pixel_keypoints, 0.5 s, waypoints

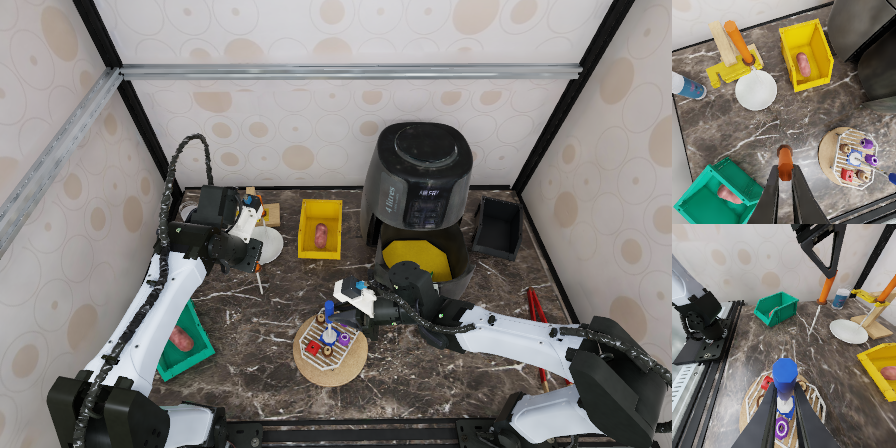R -3 185 757, -92 14 37, 13 -77 62, 18. L -184 64 782, 16 15 98, 95 25 -19, 14. Camera 884, 1 -63 -78

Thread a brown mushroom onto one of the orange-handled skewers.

R552650475498634517504622501 L390537500420546502411542498
